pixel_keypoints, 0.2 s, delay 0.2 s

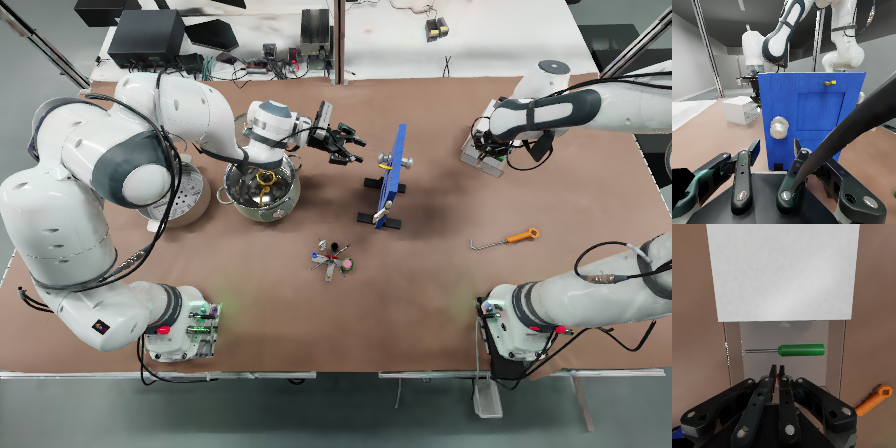R 521 -240 958, 1 37 93, 86 47 -20, 5. L 82 -229 863, 94 28 18, -20 92 -34, 56. Camera 935, -1 -35 -94

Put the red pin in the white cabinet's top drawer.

R664368500643400499647402502 L490375500523410498527377502
